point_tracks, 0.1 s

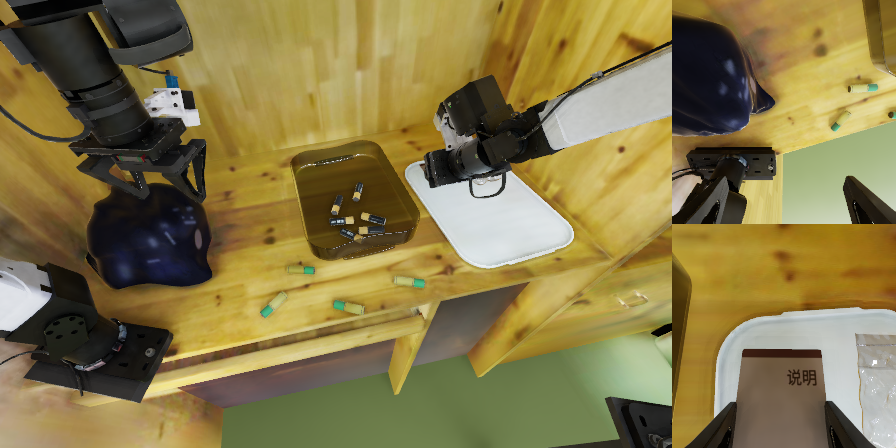R 225 -111 597, -3 -1 100, 98 -20 2, 63. L -222 -43 377, 7 66 75, 98 8 -17, 85. Camera 439, -7 -66 -75
0: (471.4, 159.0, 0.477)
1: (423.5, 175.2, 0.596)
2: (461.6, 167.4, 0.598)
10: (108.0, 103.4, 0.287)
11: (204.6, 194.1, 0.368)
12: (135.0, 189.2, 0.386)

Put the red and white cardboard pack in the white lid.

0: (473.7, 159.3, 0.477)
1: (425.1, 169.9, 0.593)
2: (457.6, 163.8, 0.598)
10: (108.0, 103.4, 0.287)
11: (204.7, 194.1, 0.368)
12: (135.0, 189.2, 0.386)
